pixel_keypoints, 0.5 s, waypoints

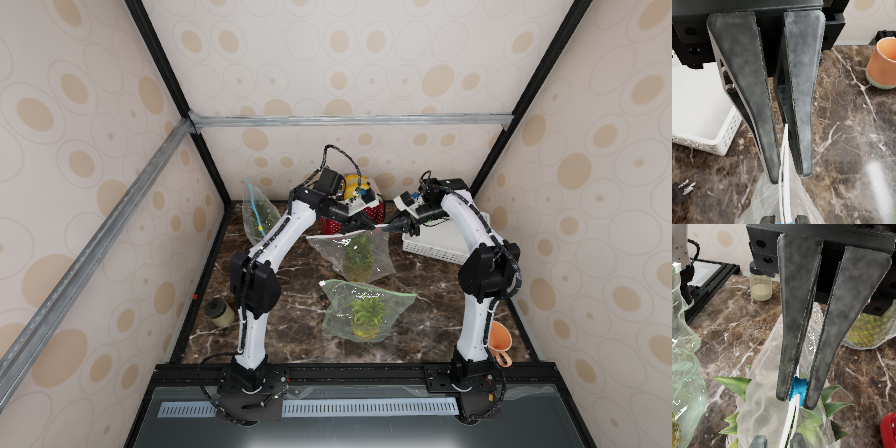R 153 8 775, -93 34 12, -21 -78 59, 11. L 106 5 774, 87 35 35, -4 75 -66, 8. Camera 886, 0 -64 -77

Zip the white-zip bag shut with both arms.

R587484504550508508548500501 L503479496535504504535496496
